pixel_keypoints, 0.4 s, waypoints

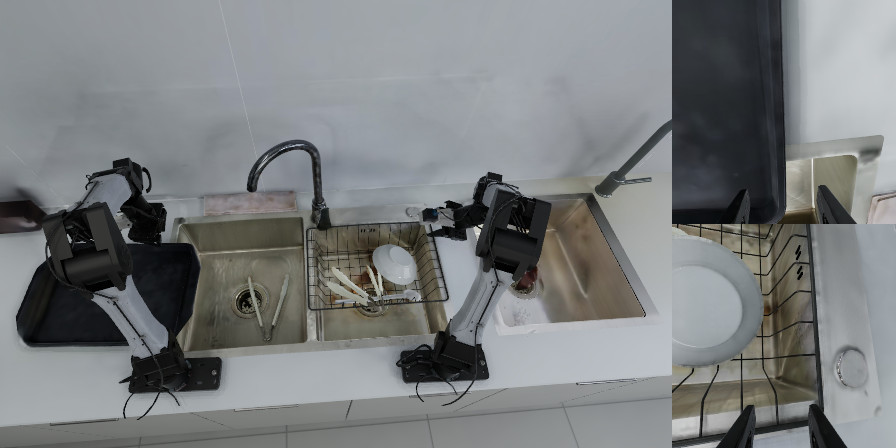R 269 12 1063, -60 25 76, -2 -95 30, 36. L -477 34 1013, -2 51 86, -1 -86 51, 45. Camera 942, 1 -54 -84

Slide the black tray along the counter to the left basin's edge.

R630490500592519497590496496 L305487502327511498322539500
